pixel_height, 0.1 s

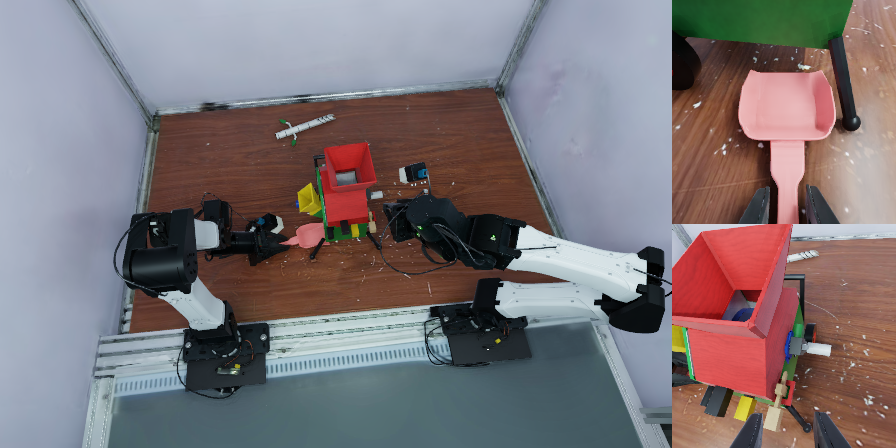R 109 706 407, -42 54 73, 91 21 36, 28. L -158 916 419, 84 50 22, 26 -2 -96, 20. Camera 936, -2 89 46, 100 2 0

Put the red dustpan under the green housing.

R394206231500500500501 L283242021501500501480
